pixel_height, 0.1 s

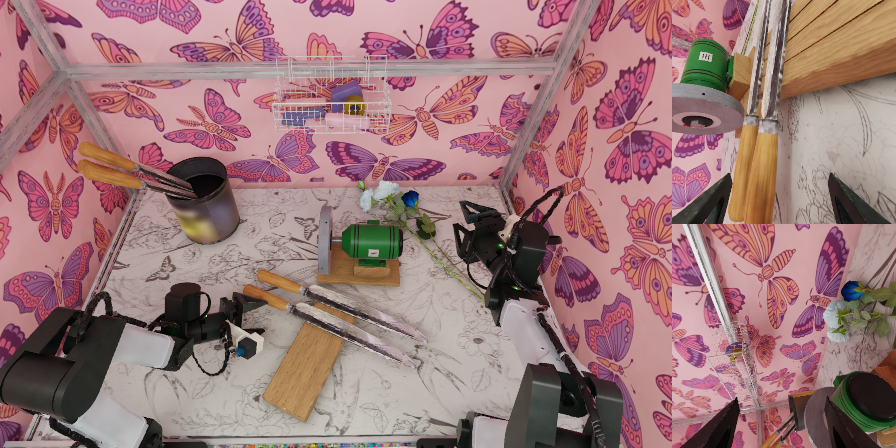R 261 628 531, -30 18 94, -1 98 -19, 61. L -177 823 398, 81 43 41, -15 82 -56, 72. Camera 882, -1 77 63, 100 1 0

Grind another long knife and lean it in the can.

R462216254500500500501 L262306070526499501499
